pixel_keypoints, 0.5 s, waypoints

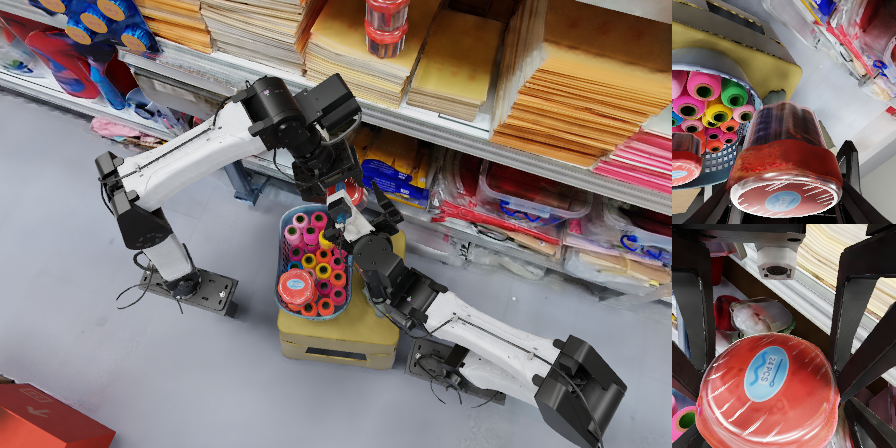R 36 -47 807, -24 -81 54, 85 -44 -29, 87. L 12 -61 778, 42 46 79, 88 -40 -23, 67. Camera 705, -1 -34 -94

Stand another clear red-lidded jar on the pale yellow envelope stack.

R536539493493477493546437491 L480389498524438501501454491
